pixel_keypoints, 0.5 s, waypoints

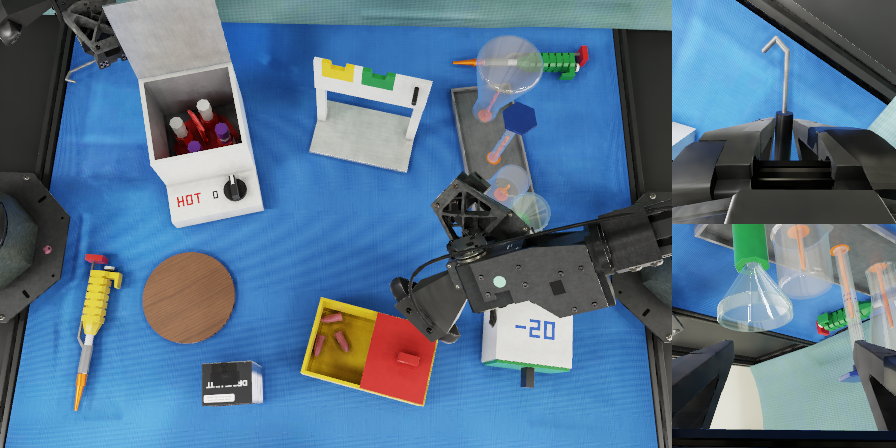R 198 -10 713, 35 -27 90, -72 -69 7, 65. L -331 -248 870, -12 36 93, -51 -82 25, 14. Camera 819, 1 -27 -96

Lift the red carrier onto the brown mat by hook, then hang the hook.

R613454405592470447575401423 L146094269234149292234166290
